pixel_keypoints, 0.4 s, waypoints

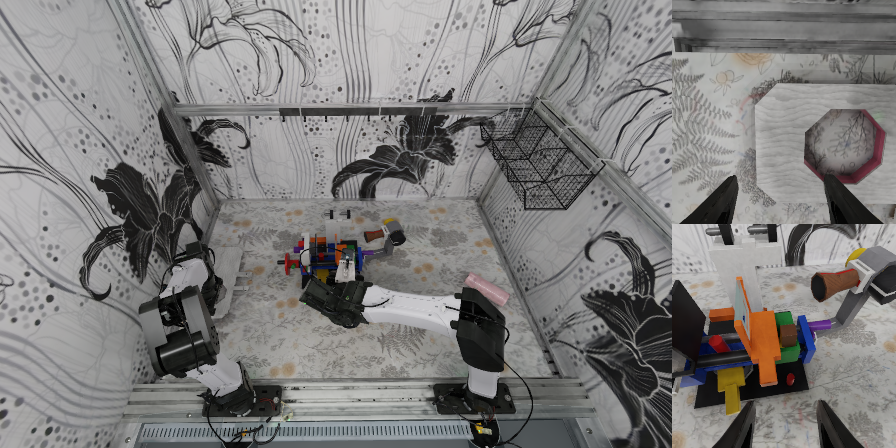R 33 148 823, 12 -31 94, 99 10 -9, 47. L -394 250 881, -23 63 74, -1 -77 64, 62. Camera 895, -1 -64 -77

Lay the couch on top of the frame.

R507610500501574500522578501 L373606547380612544372652540
